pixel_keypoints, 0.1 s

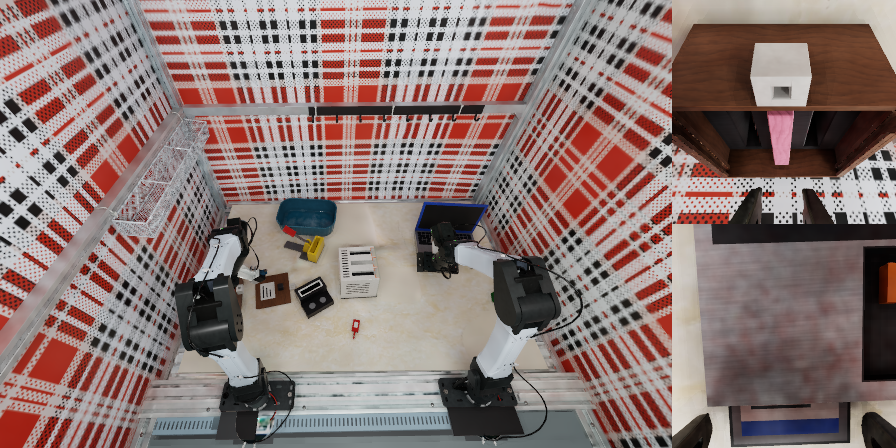R 353 156 1007, 3 33 94, 100 5 -5, 90. L -360 184 863, -50 61 62, 14 76 -63, 24. Camera 896, 0 -65 -76

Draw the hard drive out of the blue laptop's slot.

R606554510578564508612567508 L396558500386595503387580496
